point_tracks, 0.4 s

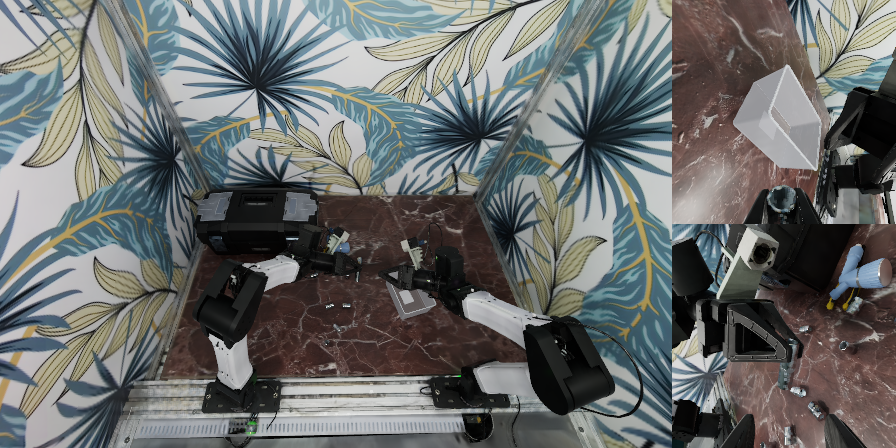R 146 147 823, -88 -7 46, 45 15 88, 41. L 64 137 865, 93 21 31, 35 -19 -92, 15. Camera 896, 1 -61 -79
0: (427.4, 280.5, 0.767)
1: (382.2, 274.0, 0.796)
2: (388.2, 273.8, 0.849)
10: (320.0, 261.9, 0.828)
11: (359.0, 267.9, 0.849)
12: (354.3, 268.4, 0.881)

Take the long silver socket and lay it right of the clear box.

0: (422.7, 278.8, 0.765)
1: (377.2, 274.6, 0.782)
2: (381.8, 274.5, 0.837)
10: (321.5, 258.8, 0.811)
11: (362.2, 262.5, 0.821)
12: (360.4, 262.5, 0.840)
